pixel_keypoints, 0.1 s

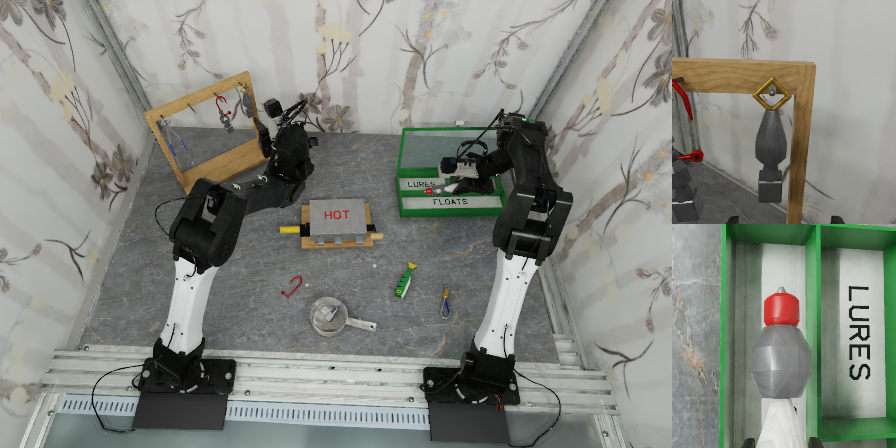R 317 -97 1017, -48 36 80, -3 -92 40, 24. L -176 -261 956, -53 -75 40, 85 -47 26, 40. Camera 903, 1 -53 -85

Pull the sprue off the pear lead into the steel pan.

R655413500619450505619441495 L452398528438347532416363527
